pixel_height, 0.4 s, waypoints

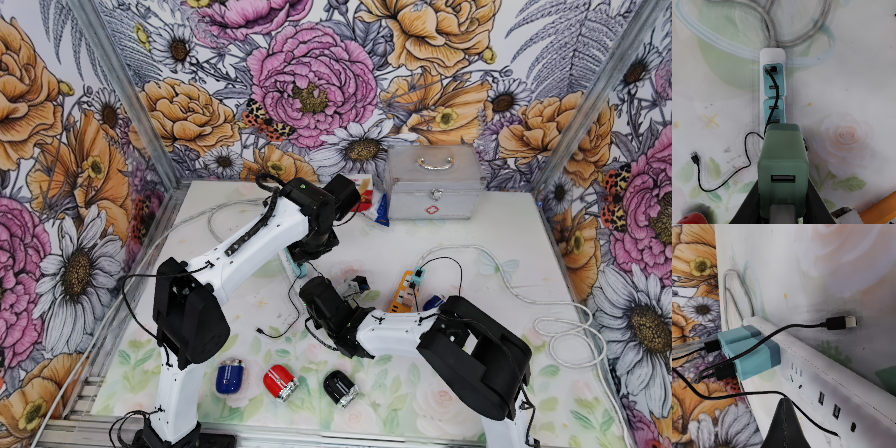R -68 774 417, -37 56 74, 26 83 -50, 0. L -71 666 456, -17 94 30, 89 1 46, 25. Camera 836, -1 78 62, 100 1 0

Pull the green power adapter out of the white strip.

R311289069500498500500 L307249175501500499475
